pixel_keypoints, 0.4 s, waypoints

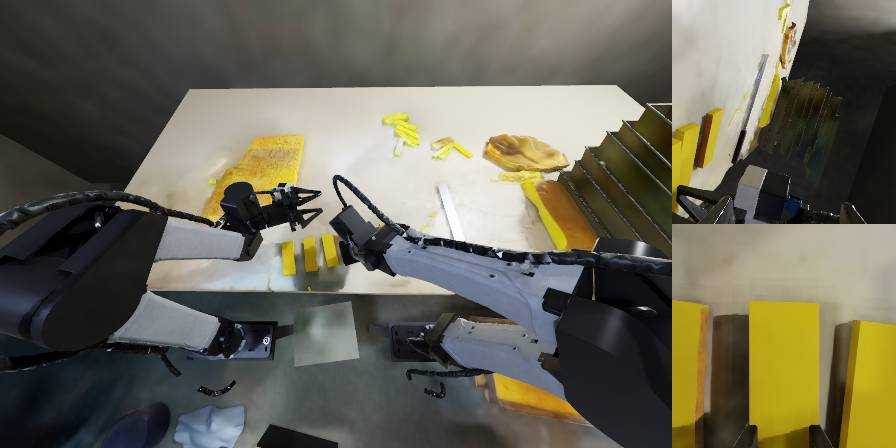R 54 71 567, -9 10 99, 96 -27 11, 28. L -50 -57 509, 92 -29 27, 0 -69 -73, 58. Camera 571, -1 -46 -89

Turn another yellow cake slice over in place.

R542498401506503380518506407 L438487497481449492483485504
